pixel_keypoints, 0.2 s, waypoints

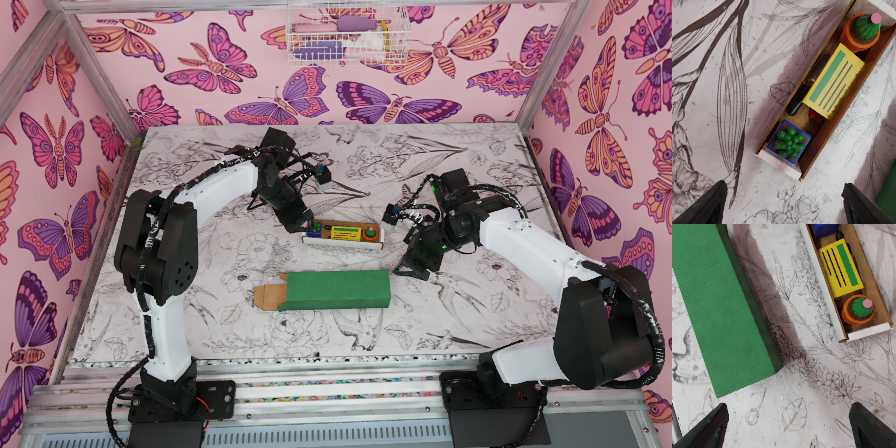R 143 66 863, -52 35 78, 37 -73 58, 79. L -77 -21 952, 40 38 84, 44 72 -54, 78. Camera 877, 0 -54 -84

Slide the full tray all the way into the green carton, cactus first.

R608533502565598490567533495 L435450510472514494465462502
